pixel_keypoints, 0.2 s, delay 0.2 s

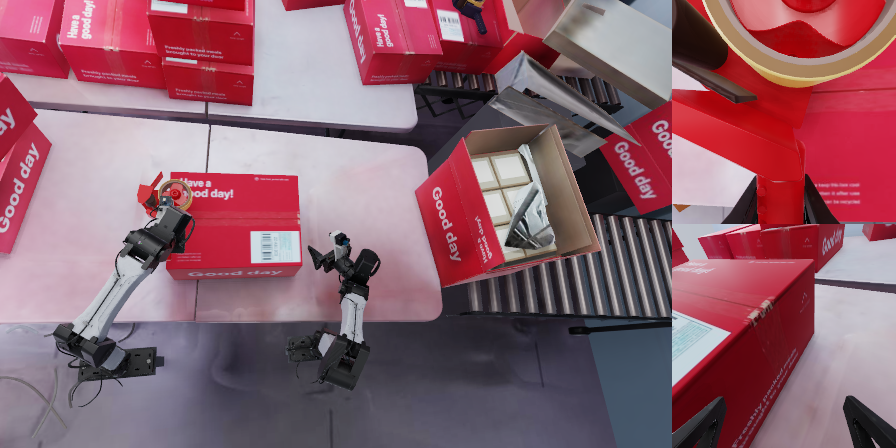R -48 61 1325, -66 -63 42, 74 -43 52, 90. L -471 33 1125, -29 -11 95, 95 6 30, 30. Camera 1415, 24 -31 -92

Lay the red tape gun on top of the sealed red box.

R519562525482538513503511501 L346522476361505475353502485
